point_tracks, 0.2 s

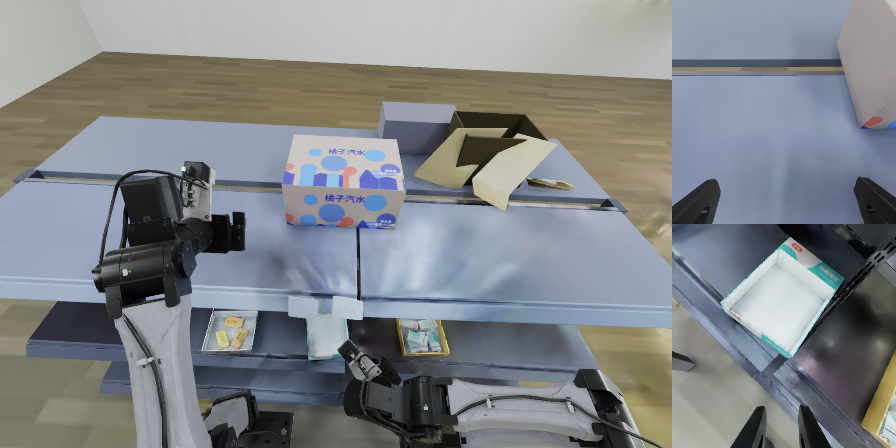R 56 336 680, -33 1 94, 75 -60 27, 24. L -226 -6 560, 1 -24 97, 100 5 0, 92. Camera 844, 3 -68 -73
0: (385.0, 396.6, 0.567)
1: (353.1, 375.4, 0.674)
2: (366.8, 361.7, 0.686)
10: (186.5, 239.6, 0.444)
11: (247.3, 222.5, 0.560)
12: (188.9, 219.7, 0.560)

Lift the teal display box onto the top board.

0: (368.0, 378.7, 0.615)
1: (345.6, 350.2, 0.728)
2: (361.8, 344.7, 0.735)
